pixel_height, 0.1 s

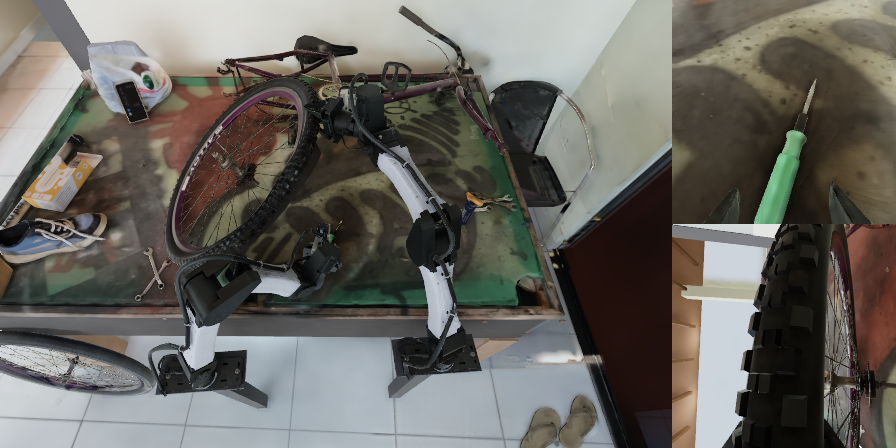R -70 594 721, -85 15 50, 17 98 0, 39. L -41 928 512, 14 53 84, 99 0 -17, 52. Camera 978, -1 84 54, 100 1 0

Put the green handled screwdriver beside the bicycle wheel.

R314111390504505498483 L324247042499501502499
